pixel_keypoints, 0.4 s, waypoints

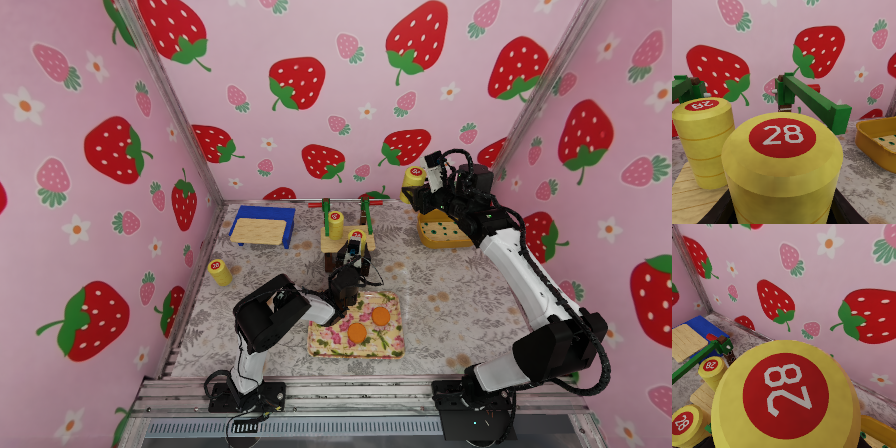R 215 -105 760, -50 -41 76, 84 -43 33, 56. L 65 69 873, 19 -76 62, 98 14 -14, 56. Camera 893, 0 -64 -77

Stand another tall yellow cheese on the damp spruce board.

R612466500567451503586437498 L514566533530524533512518531
